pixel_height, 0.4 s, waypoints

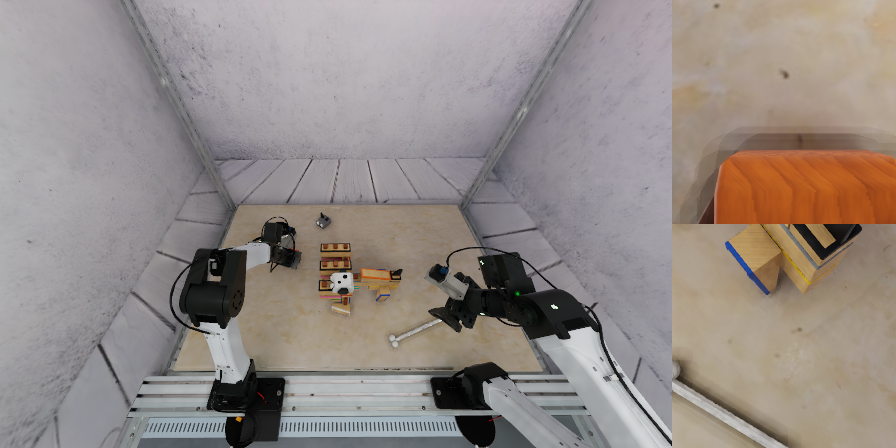R 277 574 230, -39 84 39, 60 -9 79, 83. L -191 769 484, 16 88 45, 94 -1 -33, 83. Camera 784, 0 76 65, 100 0 0

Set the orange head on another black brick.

R440300210500500500501 L291257015501500499501
